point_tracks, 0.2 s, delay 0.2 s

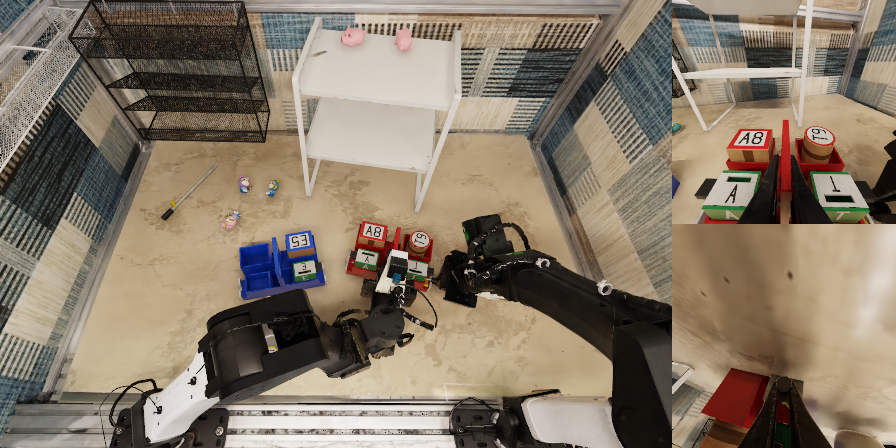R 232 127 754, -23 24 94, -24 93 -29, 13. L 119 68 711, 23 -82 52, 97 21 -11, 8. Camera 744, -1 -52 -86
0: (475.0, 276.9, 0.641)
1: (442.8, 274.8, 0.759)
2: (440.6, 289.5, 0.750)
10: (384.3, 312.5, 0.649)
11: (400.4, 258.5, 0.710)
12: (386.8, 255.5, 0.713)

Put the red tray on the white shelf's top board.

0: (471.0, 285.5, 0.642)
1: (442.8, 262.0, 0.758)
2: (440.6, 270.9, 0.761)
10: (386.7, 305.4, 0.661)
11: (400.0, 251.8, 0.720)
12: (390.5, 249.9, 0.723)
